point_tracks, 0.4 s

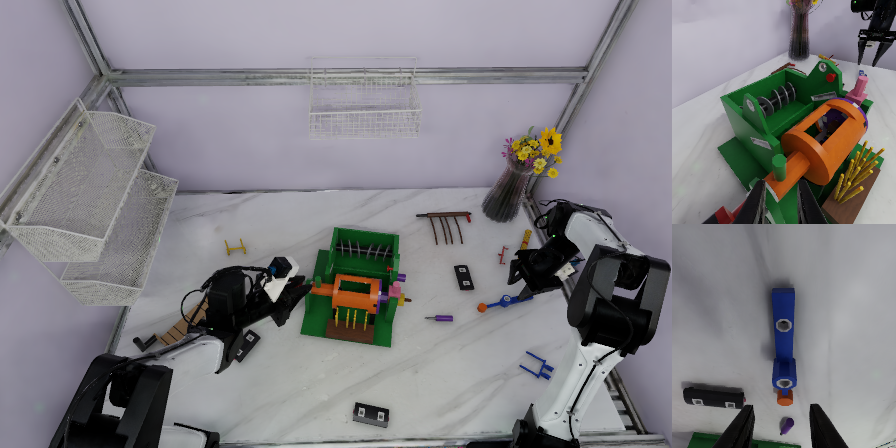R 435 155 931, -24 66 72, 24 75 -61, 37. L -72 131 841, 76 -29 58, 61 63 -48, 23. Camera 878, 0 -64 -77
0: (549.3, 259.0, 0.845)
1: (511.6, 278.8, 0.948)
2: (524.1, 299.0, 0.913)
10: (254.0, 307.1, 0.771)
11: (308.6, 291.4, 0.830)
12: (297.3, 277.4, 0.851)

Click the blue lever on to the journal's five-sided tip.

0: (549.9, 258.6, 0.843)
1: (511.8, 278.5, 0.946)
2: (524.8, 299.0, 0.910)
10: (254.0, 307.1, 0.771)
11: (308.7, 291.5, 0.830)
12: (297.3, 277.3, 0.851)
